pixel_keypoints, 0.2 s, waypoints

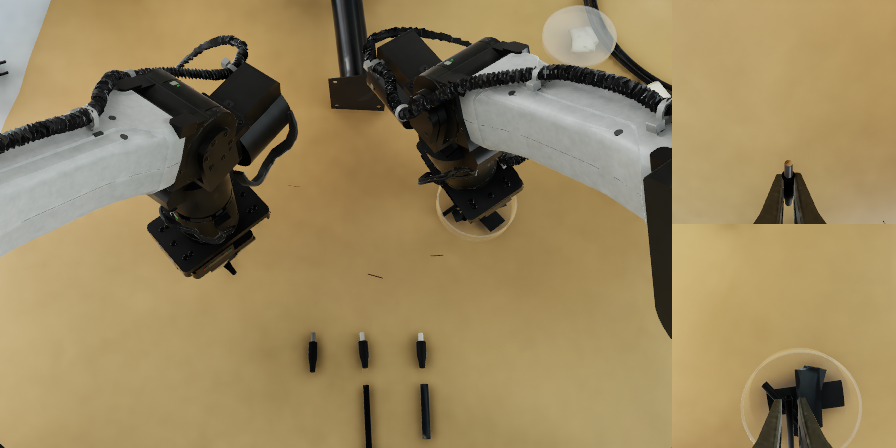R 161 -43 751, 32 20 92, 49 80 -35, 12. L -124 34 714, -2 45 89, 75 -58 31, 8. Camera 711, -1 -40 -92

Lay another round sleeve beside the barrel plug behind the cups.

R626397505632426506651463503 L381515459411574466390590472
